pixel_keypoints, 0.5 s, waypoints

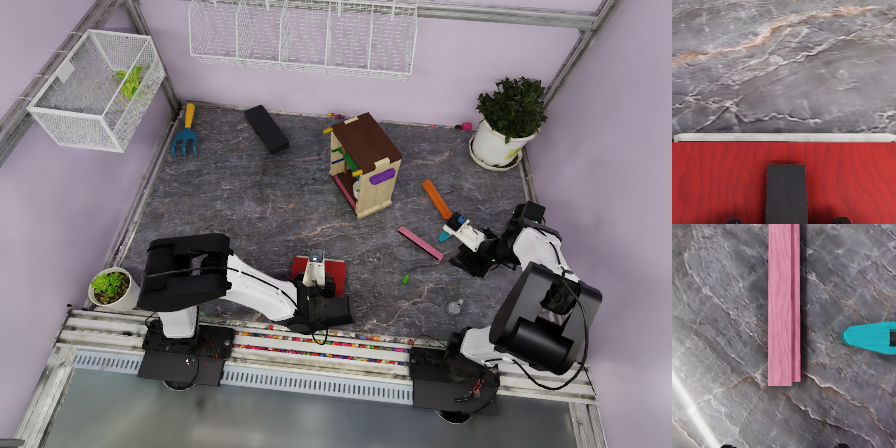R 306 78 911, -40 15 90, 65 -65 39, 40. L -47 132 919, 8 -37 92, 99 12 -4, 37. Camera 888, 2 -50 -87

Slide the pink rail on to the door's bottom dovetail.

R660541500616557502627536498 L475618500486578501478577499
